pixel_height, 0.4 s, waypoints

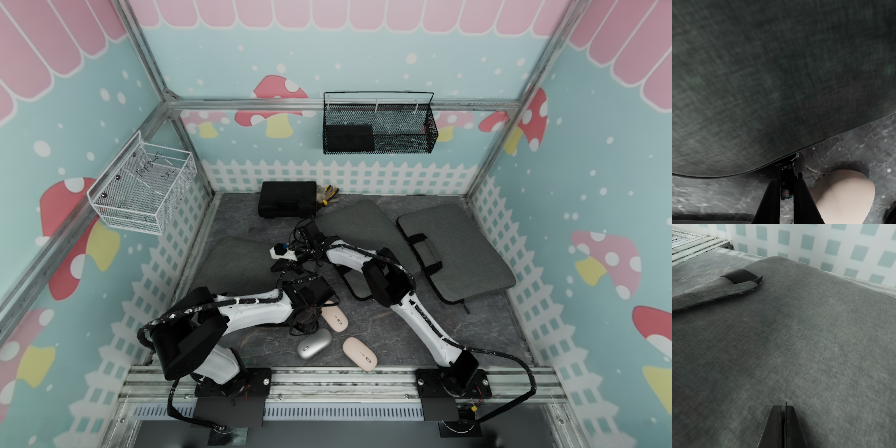R -195 860 486, -88 36 -31, -36 -7 93, 0. L -58 875 324, 12 96 25, 45 -27 85, 9. Camera 896, 2 78 63, 100 -2 0

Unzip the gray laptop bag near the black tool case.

R278273007497503492500 L308325018493510505495
